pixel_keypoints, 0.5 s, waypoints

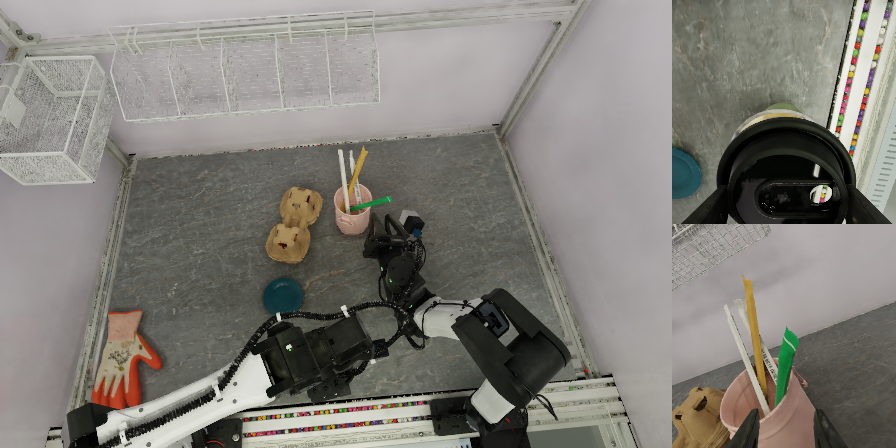R 104 -12 831, -14 -86 49, 90 9 42, 35. L -6 267 687, 22 38 90, 21 88 -42, 71. Camera 895, -2 -43 -90

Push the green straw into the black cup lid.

R555561495537487493554491491 L480705500502744502492674498
